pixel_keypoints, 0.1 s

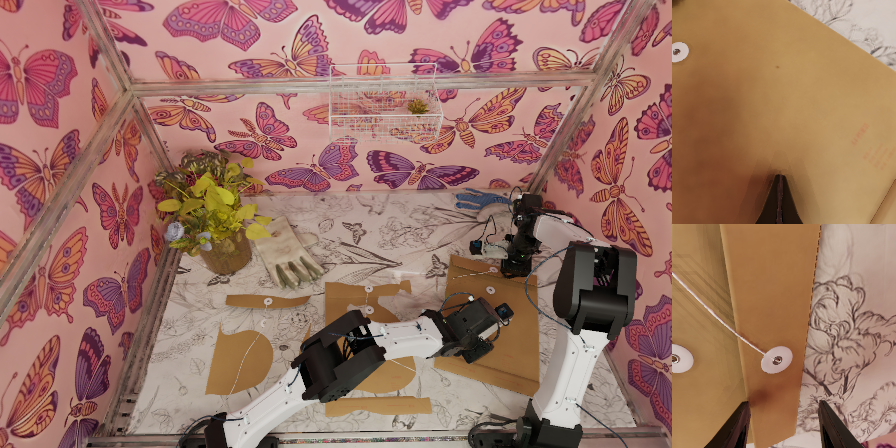R 472 118 1011, 11 52 85, 27 -84 48, 50. L 350 279 907, 62 26 74, 39 71 -58, 0. Camera 904, -2 -63 -78

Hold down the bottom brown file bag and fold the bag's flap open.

R690533460671578471674538469 L620671509640680510635669510
